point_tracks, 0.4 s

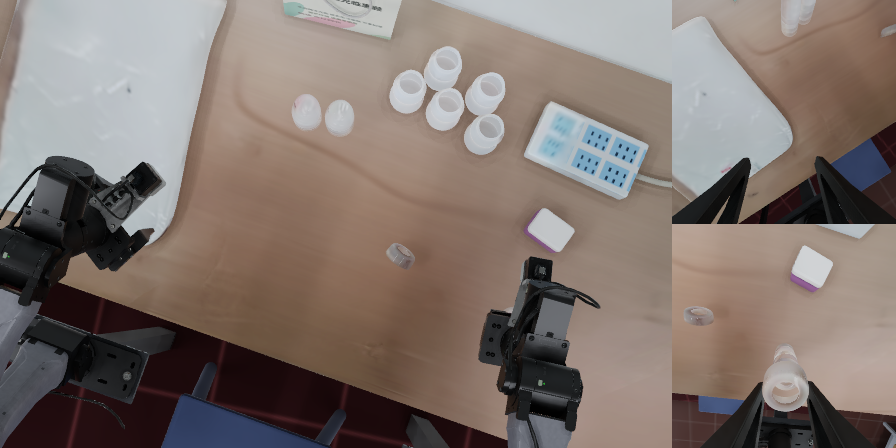R 245 142 1260, 7 -16 98, 98 18 -5, 44. L -280 -14 1252, 36 -20 91, 62 78 -7, 69. Camera 1412, 0 -9 -100
0: (526.2, 353.5, 1.142)
1: (492.0, 323.2, 1.262)
2: (537.9, 331.9, 1.259)
10: (76.0, 231.8, 1.142)
11: (150.2, 238.9, 1.249)
12: (110.4, 188.0, 1.255)

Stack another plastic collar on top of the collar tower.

0: (530.1, 363.6, 1.147)
1: (495.6, 335.5, 1.266)
2: (533.7, 340.1, 1.265)
10: (76.1, 231.7, 1.142)
11: (150.4, 239.1, 1.249)
12: (110.2, 187.8, 1.255)
